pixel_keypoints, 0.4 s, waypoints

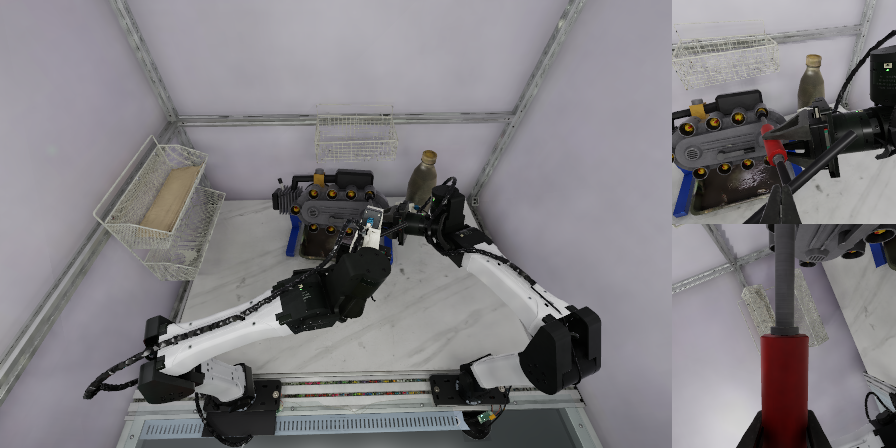R 98 -12 723, -92 -11 39, 8 89 46, 24. L 75 23 583, 31 -57 76, 95 26 -19, 0. Camera 881, 0 -64 -77

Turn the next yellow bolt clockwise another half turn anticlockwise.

R583500497537487508537497492 L521575501539518501530514501
